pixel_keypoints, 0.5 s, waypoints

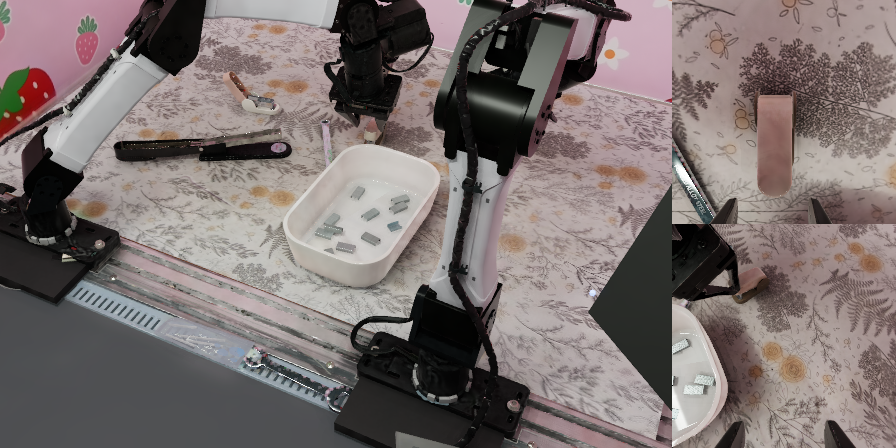R 219 -174 1089, -37 13 92, 85 -36 39, 45. L 55 -167 1241, 11 50 86, 94 22 -25, 40. Camera 795, -2 -73 -69

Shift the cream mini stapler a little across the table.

R704281501636329502668309500 L530281513555356513518345514
